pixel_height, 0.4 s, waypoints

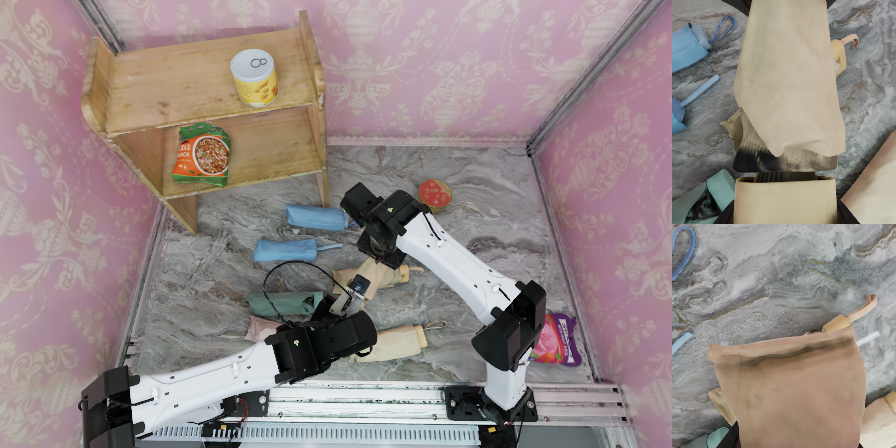R 110 746 281, 10 99 13, 86 -2 -52, 45. L 30 748 156, 32 75 58, 85 4 -53, 52. Camera 894, 0 90 43, 100 0 0

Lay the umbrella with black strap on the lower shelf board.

R411203138523500487481 L324346149493500506485
